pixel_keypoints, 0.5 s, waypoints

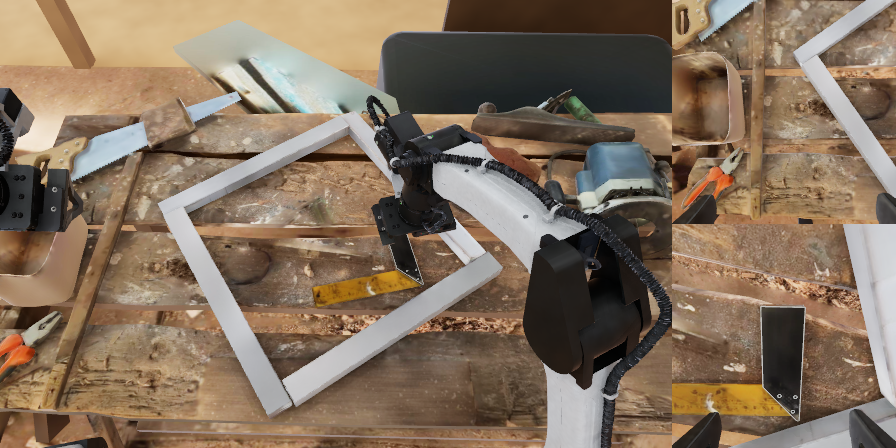R 123 15 812, 0 41 91, 97 -21 9, 74. L -358 -23 570, 0 7 100, 100 2 0, 91. Camera 784, 0 -54 -84

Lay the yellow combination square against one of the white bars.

R585467507544525503600510505 L131455494251476495155473496
